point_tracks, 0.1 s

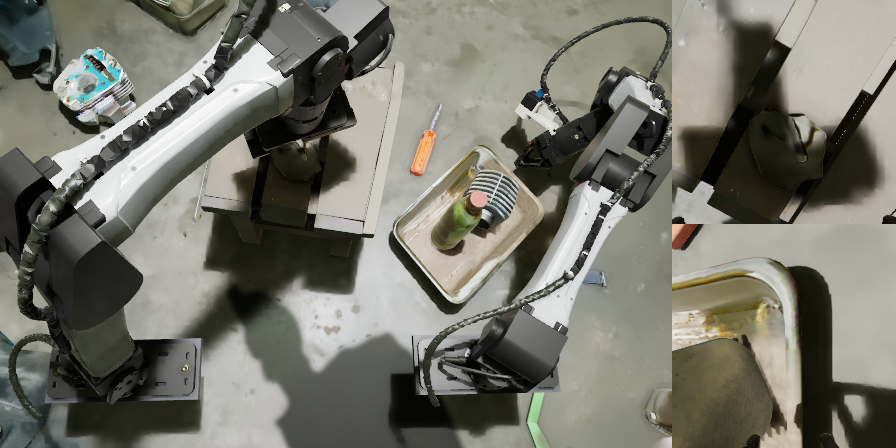R 381 -128 1046, -55 30 78, 70 -36 62, 29. L -55 -122 663, -14 7 99, 93 -34 16, 86. Camera 1036, 4 -28 -96
0: (578.3, 135.1, 0.952)
1: (518.4, 164.1, 1.031)
2: (529.7, 157.4, 1.061)
10: (299.8, 100.3, 0.545)
11: (331.5, 116.6, 0.671)
12: (253.9, 141.8, 0.655)

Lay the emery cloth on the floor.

0: (579.4, 133.9, 0.950)
1: (519.5, 162.7, 1.030)
2: (530.8, 155.9, 1.060)
10: (299.2, 100.4, 0.547)
11: (331.6, 117.4, 0.674)
12: (254.2, 142.9, 0.658)
